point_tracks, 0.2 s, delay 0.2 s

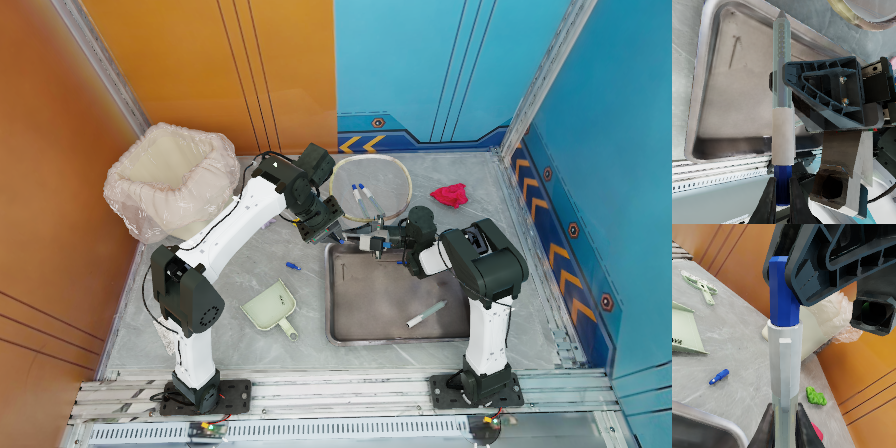R 25 27 891, -100 -5 7, 4 -99 -15, 14. L 8 32 808, 51 52 68, 79 -60 -14, 10. Camera 912, -2 -55 -84
0: (394.7, 237.2, 0.883)
1: (345.9, 241.5, 0.893)
2: (346.4, 228.1, 0.888)
10: (309.5, 209.1, 0.726)
11: (344.8, 234.1, 0.806)
12: (334.2, 242.1, 0.810)

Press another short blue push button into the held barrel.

0: (394.3, 237.2, 0.884)
1: (345.7, 238.8, 0.894)
2: (346.0, 230.9, 0.891)
10: (309.5, 210.3, 0.723)
11: (342.3, 236.3, 0.806)
12: (335.3, 241.6, 0.808)
